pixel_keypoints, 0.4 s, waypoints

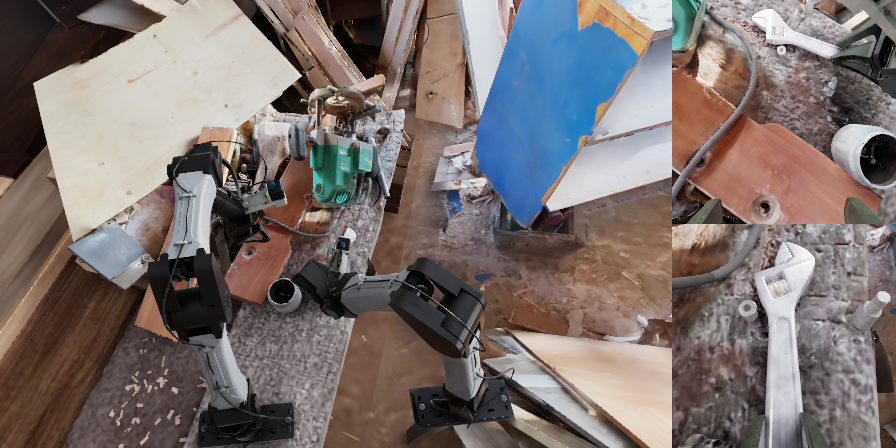R 8 126 1040, 8 -21 97, 99 15 -5, 21. L -168 5 938, 50 38 78, 25 79 -55, 69. Camera 973, -2 -53 -85

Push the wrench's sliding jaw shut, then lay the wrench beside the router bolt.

R504607517507577513514579513 L389470493429529493423479496
